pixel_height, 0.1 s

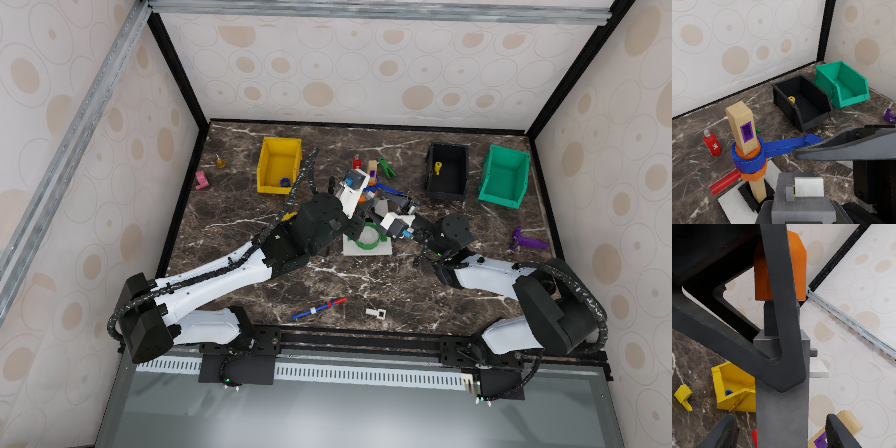R 86 719 435, -85 -15 51, 48 -65 59, 51. L 60 685 420, 62 33 71, 76 -4 -65, 28. Camera 978, 0 89 47, 100 0 0

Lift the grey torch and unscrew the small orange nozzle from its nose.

R375202260501500500497 L364200293500500500472
